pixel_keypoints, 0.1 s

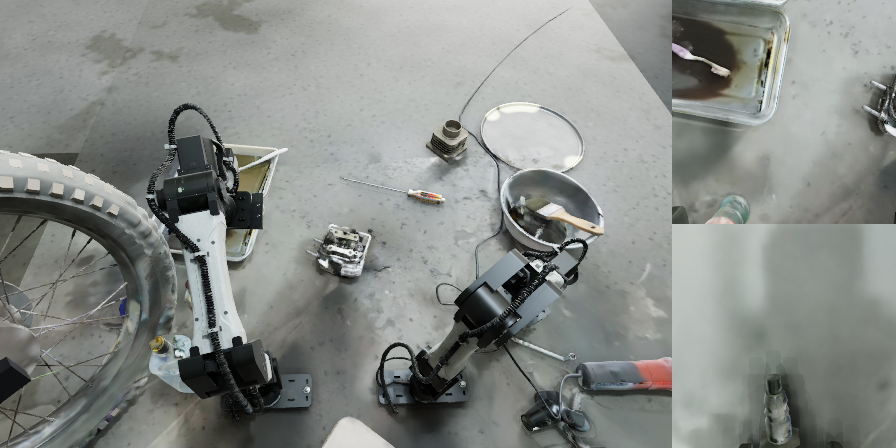R 450 220 998, 17 47 87, 49 72 -49, 33. L -206 -18 800, 0 9 100, 100 0 0, 94. Camera 968, -1 -56 -83

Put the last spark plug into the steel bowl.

R689609510675626502681636518 L380475500
